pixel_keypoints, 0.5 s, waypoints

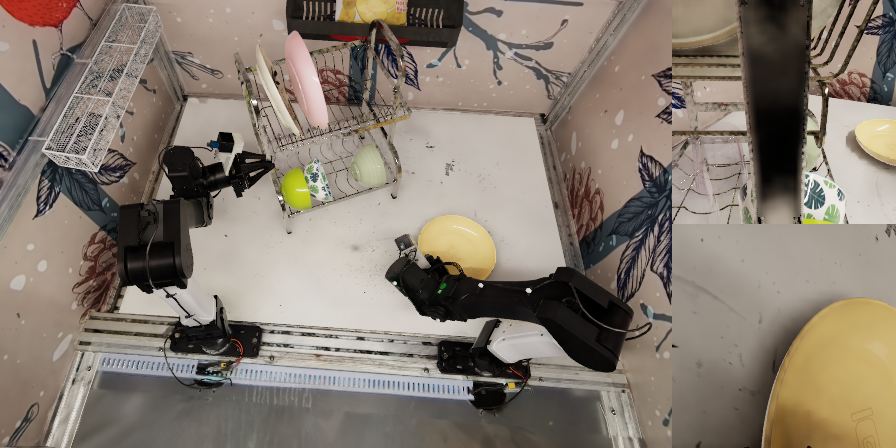R 218 91 990, 15 -38 91, 82 -46 -33, 20. L -155 -139 903, 94 -30 18, 35 83 -45, 18. Camera 951, 1 -47 -88

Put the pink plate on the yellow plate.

R595577434573546443594532445 L380430500433413505431403496
